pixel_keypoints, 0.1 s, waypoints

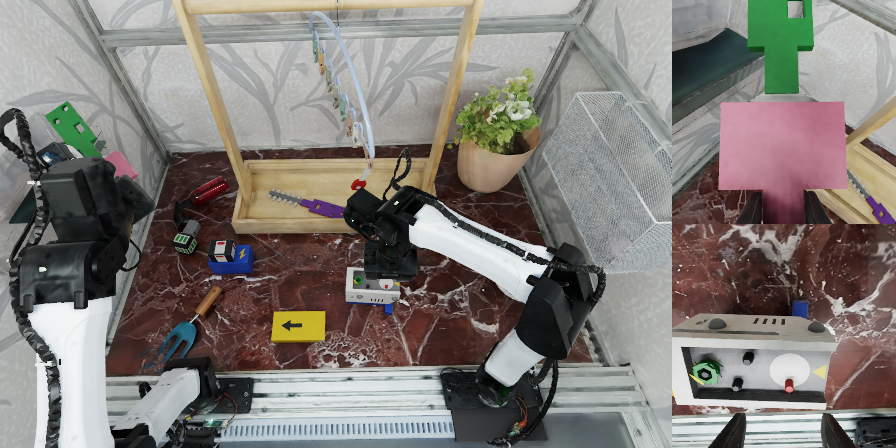R 107 112 783, 2 54 84, 100 3 -4, 43. L -364 -52 616, -39 -40 83, 80 -59 9, 24. Camera 867, -3 -56 -83

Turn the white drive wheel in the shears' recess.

R556538500534577500567579500 L242467467259427471246433469
